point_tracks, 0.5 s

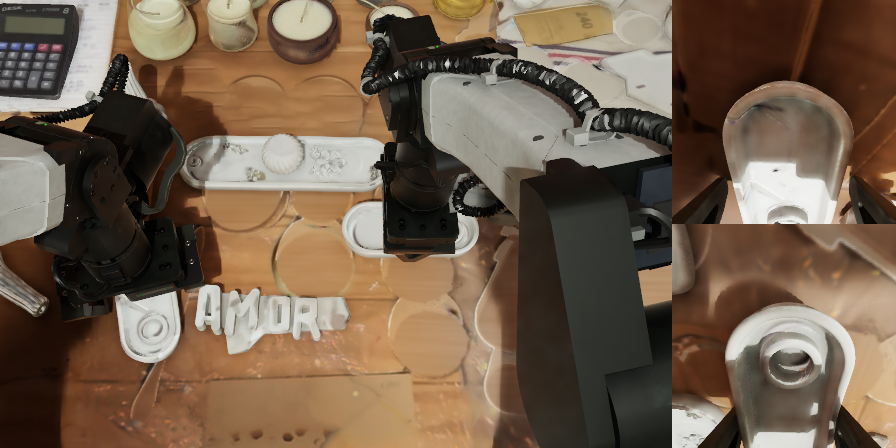R 78 4 664, -1 42 91, 0 91 -42, 61. L -198 72 650, -1 46 89, 96 -24 13, 86. Camera 625, 0 -46 -89
0: (425.2, 170.8, 0.555)
1: (407.5, 193.7, 0.681)
2: (411.3, 262.7, 0.646)
10: (110.3, 243.2, 0.544)
11: (197.0, 280.5, 0.657)
12: (95.1, 306.5, 0.643)

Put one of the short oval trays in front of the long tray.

0: (419.7, 179.1, 0.569)
1: (404.3, 210.0, 0.690)
2: (407.8, 263.6, 0.661)
10: (110.4, 243.2, 0.544)
11: (197.5, 280.4, 0.657)
12: (95.1, 306.7, 0.643)
